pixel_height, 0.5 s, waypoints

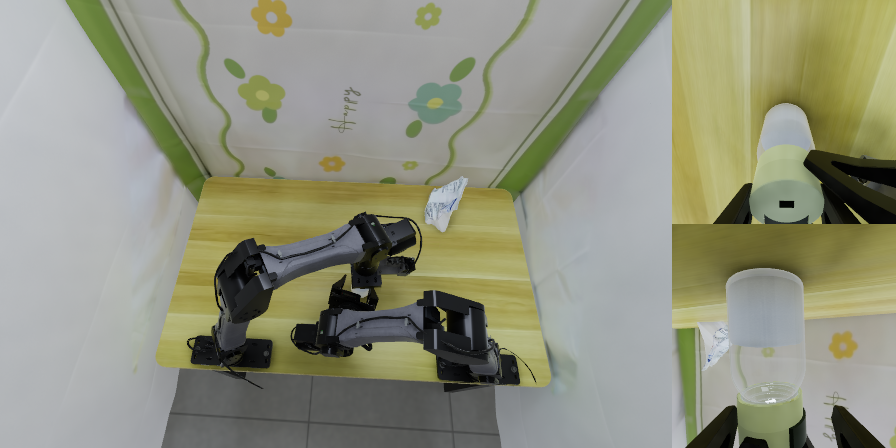R 58 852 288, 24 41 88, -96 -5 29, 65. L 73 836 301, 2 100 3, 5 3 -100, 45. Camera 946, 0 88 48, 100 0 0

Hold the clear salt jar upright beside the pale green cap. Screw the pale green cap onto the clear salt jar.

R358280109520494490501 L362277110497533501490
